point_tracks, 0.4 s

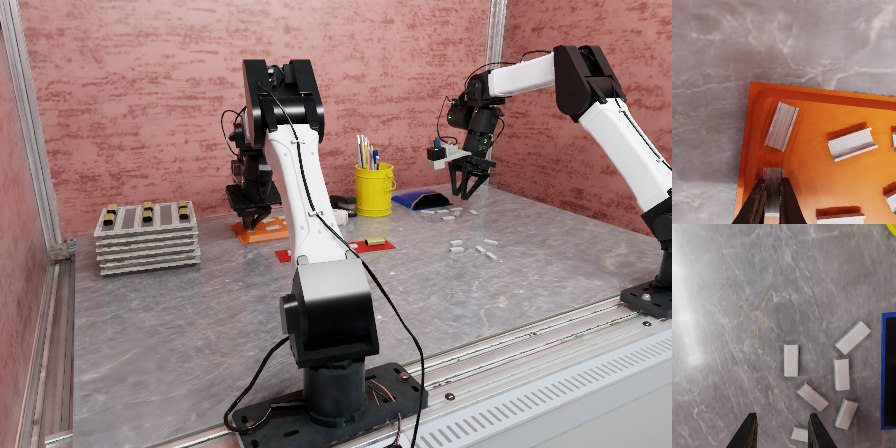R 294 -74 1127, -24 94 23, -32 -31 90, 36. L -186 -2 1033, -25 68 69, 88 -15 46, 13. Camera 360, 0 -95 -32
0: (477.3, 142.3, 1.098)
1: (468.0, 195.5, 1.102)
2: (454.9, 189.6, 1.151)
10: (256.9, 181.7, 0.950)
11: (256.6, 221.7, 1.041)
12: (242.0, 224.0, 1.026)

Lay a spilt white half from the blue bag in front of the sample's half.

0: (464.4, 154.3, 1.103)
1: (455.7, 207.3, 1.106)
2: (442.7, 201.0, 1.156)
10: (256.2, 170.1, 0.942)
11: (255.0, 212.1, 1.031)
12: (243.0, 213.8, 1.018)
